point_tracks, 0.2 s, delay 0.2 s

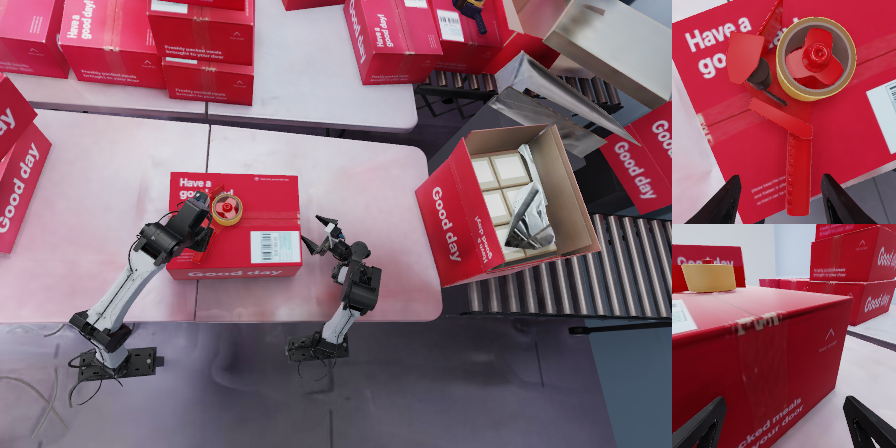R -85 13 1370, -81 -59 -1, 54 -74 40, 90. L -387 19 1116, -6 -9 99, 93 35 9, 62. Camera 1415, 24 -31 -92
0: (339.5, 248.6, 1.371)
1: (301.9, 240.0, 1.347)
2: (320.1, 215.9, 1.392)
10: (183.1, 236.1, 0.996)
11: (210.8, 236.0, 1.119)
12: (182.5, 225.7, 1.112)

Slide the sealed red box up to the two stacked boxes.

0: (335.6, 246.6, 1.369)
1: (297.6, 239.5, 1.344)
2: (314.8, 214.7, 1.388)
10: (147.7, 236.1, 0.957)
11: (180.3, 234.6, 1.080)
12: (150.3, 225.0, 1.071)
